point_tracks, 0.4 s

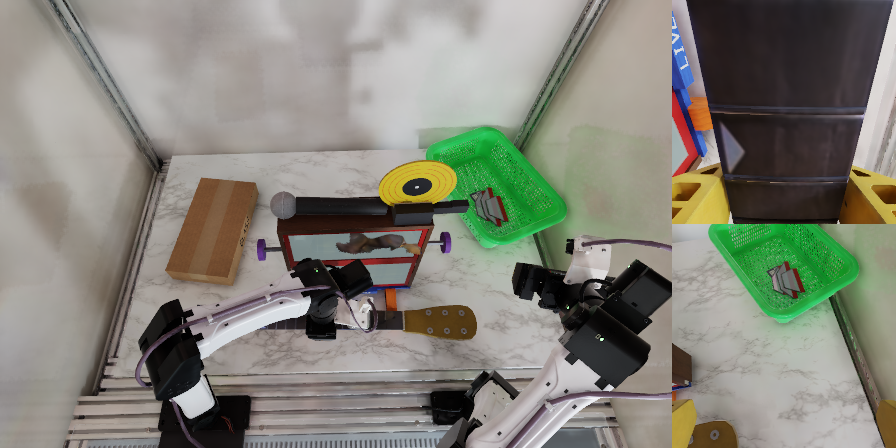R 388 90 694, 14 -30 94, 98 15 -10, 93. L -26 215 878, 1 44 90, -4 90 -44, 46. Camera 986, -1 -52 -85
0: (584.9, 308.8, 0.581)
1: (521.3, 269.7, 0.700)
2: (587.0, 280.0, 0.688)
10: (322.0, 306.0, 0.771)
11: (323.6, 334.5, 0.864)
12: (325.1, 305.0, 0.893)

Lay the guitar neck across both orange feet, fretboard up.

0: (585.0, 308.8, 0.581)
1: (521.1, 269.7, 0.700)
2: (587.0, 280.1, 0.689)
10: (343.5, 297.0, 0.798)
11: (344.6, 316.6, 0.902)
12: (344.1, 292.8, 0.920)
